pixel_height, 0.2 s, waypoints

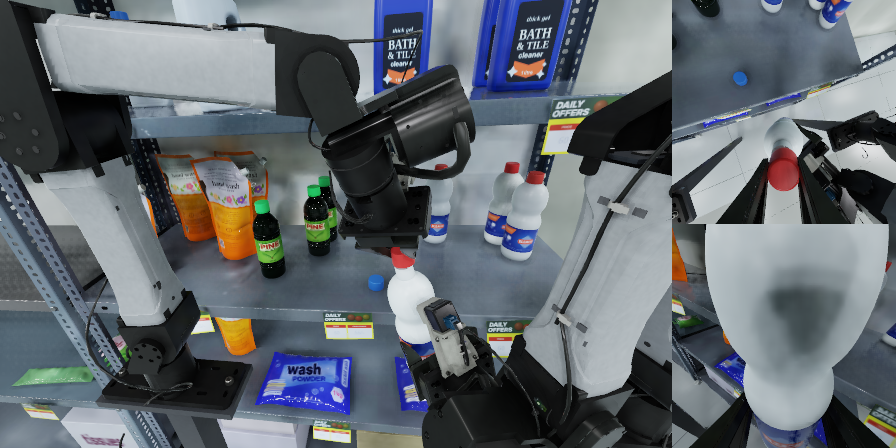R 118 372 327, -31 18 93, 91 -22 34, 64. L 78 212 336, 36 86 36, 89 -20 -41, 30. Camera 420, -2 45 90, 100 5 0

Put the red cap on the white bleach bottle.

R423339048500500500460 L401250207500500500470
